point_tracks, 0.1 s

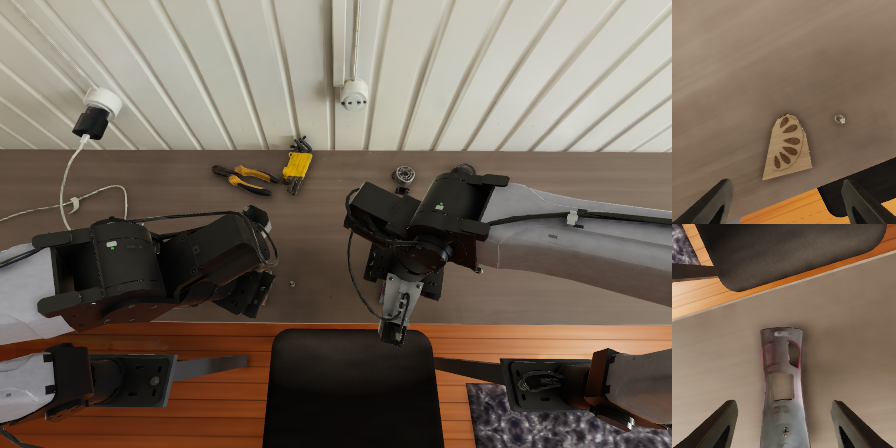R 108 95 487, 1 41 91, -96 -25 12, 69. L -156 93 474, 11 18 98, 90 40 -17, 80. Camera 551, 0 -41 -91
0: (413.7, 257.3, 0.378)
1: (421.9, 284.6, 0.482)
2: (372.3, 270.7, 0.493)
10: (206.3, 279.5, 0.356)
11: (270.8, 290.7, 0.465)
12: (222.2, 265.7, 0.482)

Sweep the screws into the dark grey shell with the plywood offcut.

0: (420.0, 256.3, 0.362)
1: (426.6, 283.9, 0.466)
2: (375.0, 269.4, 0.477)
10: (206.5, 276.7, 0.351)
11: (271.9, 288.7, 0.460)
12: (222.9, 263.5, 0.477)
